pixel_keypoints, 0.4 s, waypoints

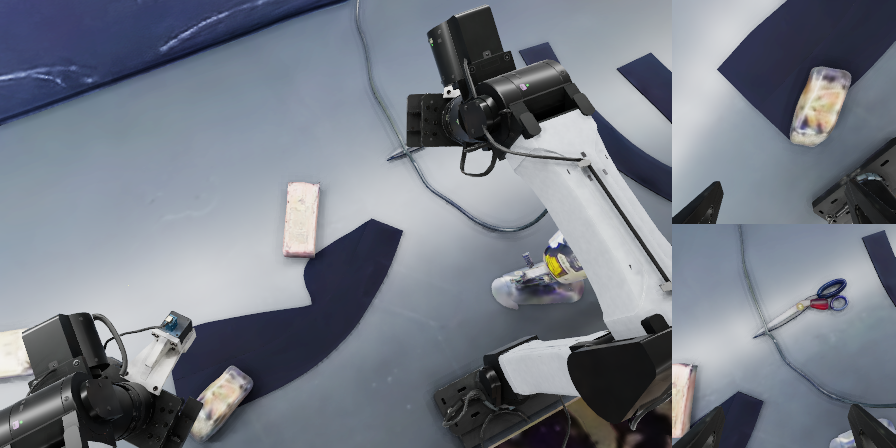R 163 -143 659, 5 -16 99, 100 -1 -5, 89. L -234 237 619, 3 28 96, 91 39 -14, 89. Camera 801, 0 -39 -92

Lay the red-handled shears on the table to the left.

R605327577572320566640342550 L205812387314793417228754411
